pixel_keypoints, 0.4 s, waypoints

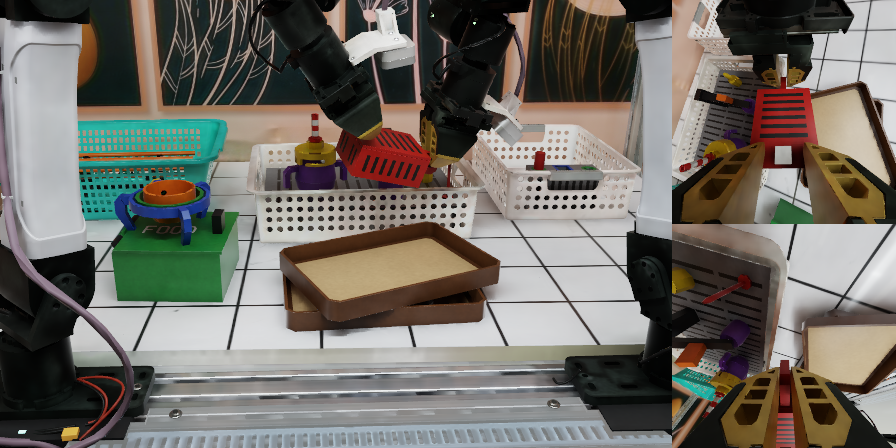R 133 -90 949, -32 84 44, 28 53 -80, 9. L 38 -128 890, 51 62 60, 25 56 -79, 35. Camera 403, 0 -93 -37

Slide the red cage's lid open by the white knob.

R634276500595395496601406504 L480240500533355514528343485
